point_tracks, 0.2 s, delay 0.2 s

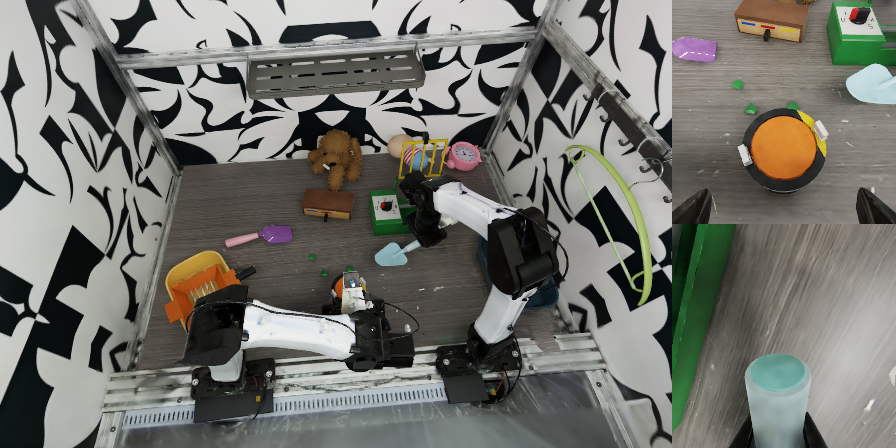R 247 46 987, 13 48 87, 46 75 -48, 23. L 36 179 812, -5 -35 94, 100 -9 2, 85. Camera 940, -2 -56 -83
0: (427.3, 219.3, 0.883)
1: (418.7, 234.5, 0.998)
2: (427.4, 246.2, 0.977)
10: (356.8, 333.9, 0.700)
11: (373.8, 298.7, 0.813)
12: (329.1, 303.0, 0.811)

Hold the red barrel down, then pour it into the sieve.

0: (411.1, 224.6, 0.925)
1: (408.5, 242.0, 1.033)
2: (411.1, 247.7, 1.022)
10: (351.0, 353.6, 0.747)
11: (370.9, 309.5, 0.844)
12: (327.6, 311.0, 0.847)
